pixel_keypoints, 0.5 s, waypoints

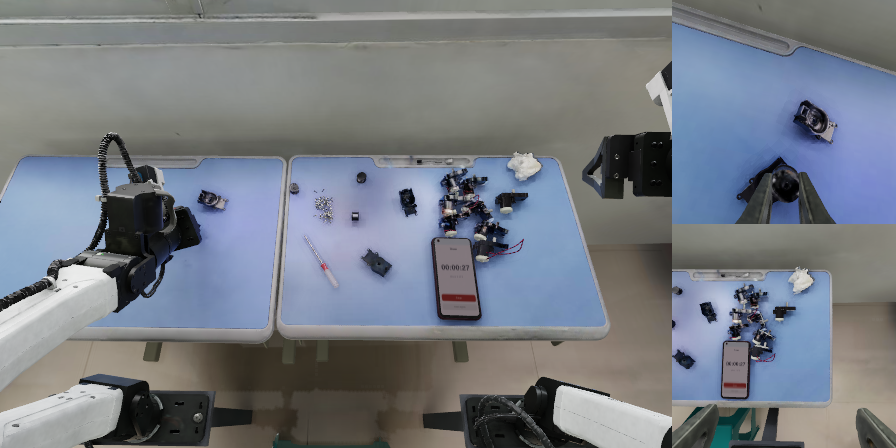R 364 -61 479, 2 -2 100, 100 2 -2, 94. L -286 -11 722, -4 -32 95, 96 -26 -5, 18. Camera 703, 0 -45 -89

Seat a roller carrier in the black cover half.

L313536500350490493338493495
